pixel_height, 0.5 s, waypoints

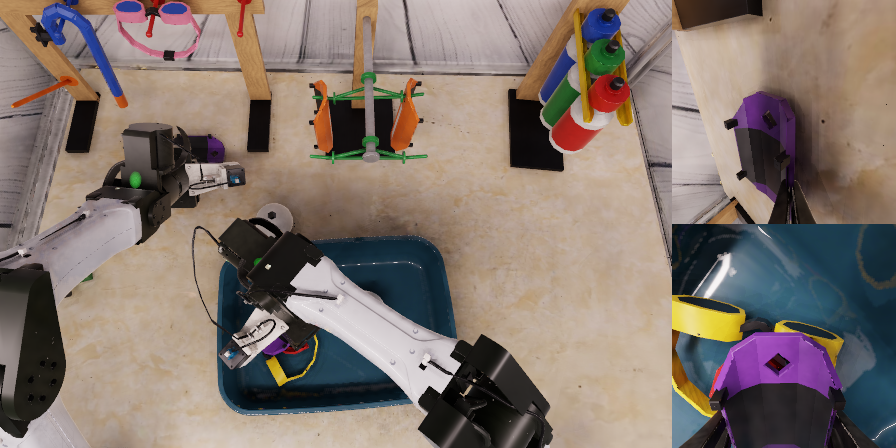R -76 723 98, -12 98 -13, -71 1 71, 64. L -267 732 375, -1 75 66, 0 66 -75, 5. Camera 754, 0 94 34, 100 0 0

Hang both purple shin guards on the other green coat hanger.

R285315074500500500486 L183155062500500500495
